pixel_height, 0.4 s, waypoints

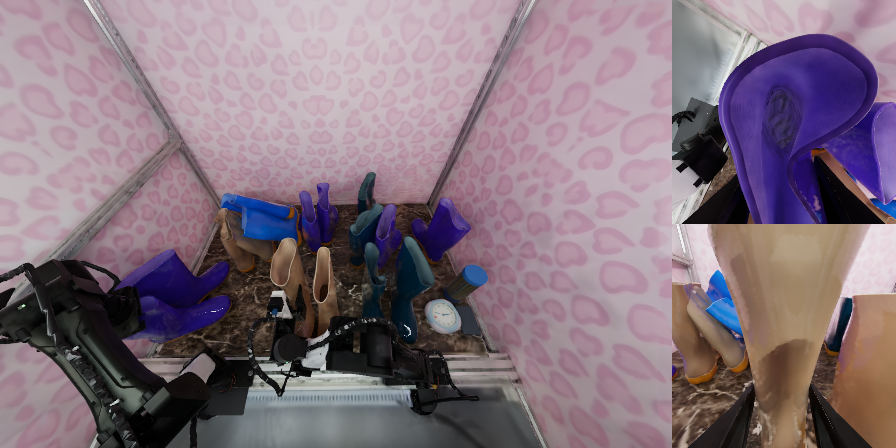R -154 629 249, 0 -2 100, 100 -6 0, 57. L -514 538 143, -32 94 15, -49 -30 82, 58. Camera 799, -1 77 64, 100 1 0

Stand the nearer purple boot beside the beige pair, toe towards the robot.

R291290167500500500460 L136317270502501500461
